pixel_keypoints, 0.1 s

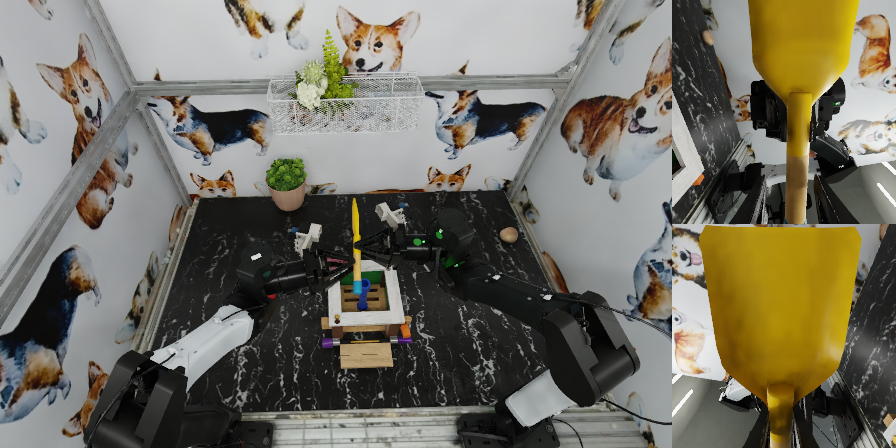R 50 49 729, -100 -1 0, -1 48 88, 15. L 26 85 715, 98 -18 11, 1 -50 -87, 35. Camera 891, -1 -64 -76

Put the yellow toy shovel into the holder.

R580535500524531509523538491 L460573499517547503516561496
